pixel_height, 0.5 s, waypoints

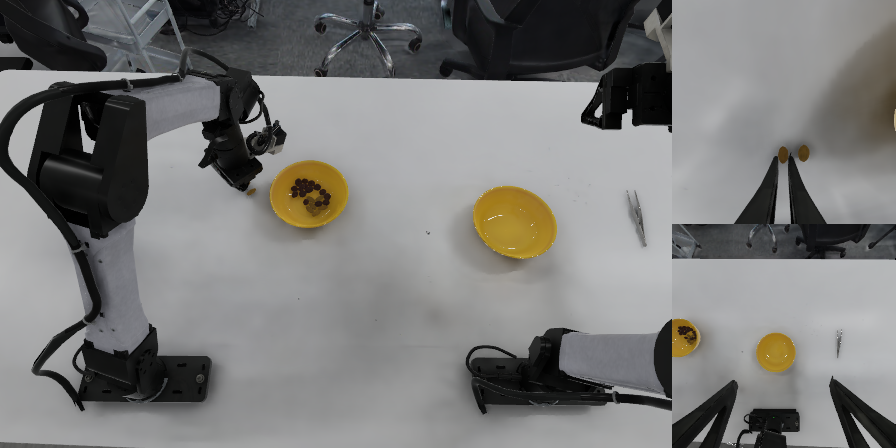R 361 392 355, -1 88 47, 100 1 -1, 92. L -197 697 455, -2 100 -2, 67 0 -75, 8. Camera 715, -1 89 46, 100 1 0

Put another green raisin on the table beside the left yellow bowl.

R628116323500500500500 L242184017500500500506
